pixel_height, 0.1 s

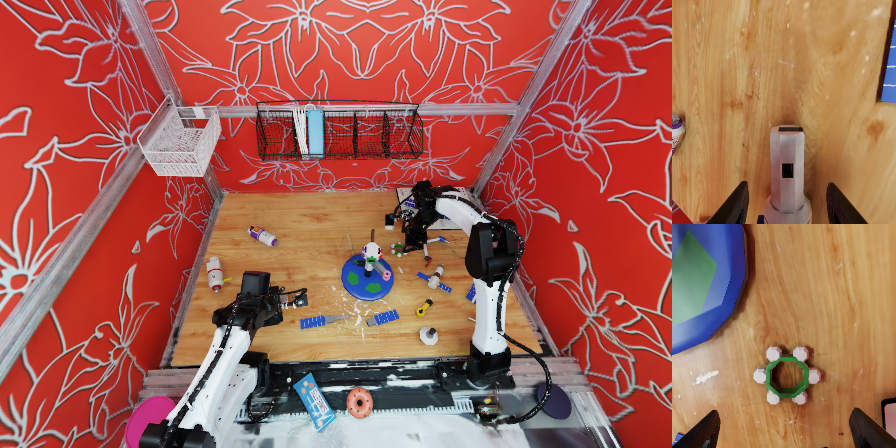R 256 794 585, -30 96 3, 13 1 99, 89. L -176 789 346, 13 84 53, 18 51 -84, 53. Camera 863, 0 77 64, 100 -1 0

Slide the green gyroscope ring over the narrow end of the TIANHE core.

R405240066500501496501 L277302074500500500501
